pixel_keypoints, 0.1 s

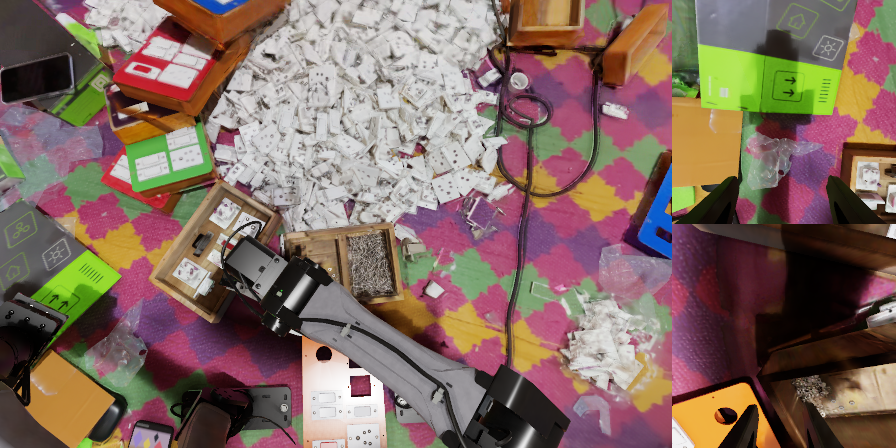R -78 134 662, -15 24 96, 28 -92 27, 34. L -440 158 545, -36 4 93, 47 -85 22, 65. Camera 769, 0 -25 -97

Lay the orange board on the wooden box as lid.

R478631475464652478471611477 L161697500218624499182700501
